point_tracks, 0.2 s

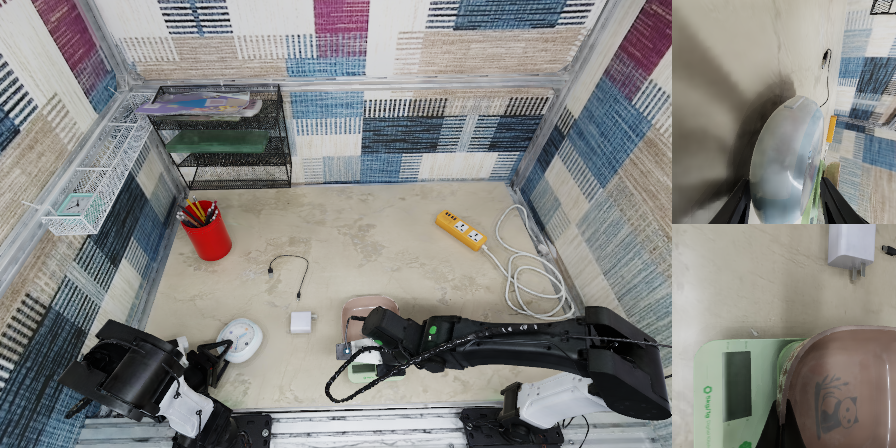R 76 288 801, -40 34 85, -5 -93 36, 2. L -261 306 842, 50 -30 81, 22 -86 -46, 50. Camera 875, -1 -64 -77
0: (398.8, 349.1, 0.699)
1: (370.0, 356.7, 0.797)
2: (369.3, 346.3, 0.805)
10: (183.4, 386.5, 0.745)
11: (227.4, 342.0, 0.826)
12: (225.2, 362.4, 0.858)

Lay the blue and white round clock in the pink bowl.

0: (397.5, 353.2, 0.707)
1: (365.9, 357.8, 0.804)
2: (365.5, 348.4, 0.810)
10: (183.3, 385.9, 0.746)
11: (226.9, 343.5, 0.830)
12: (225.2, 359.3, 0.855)
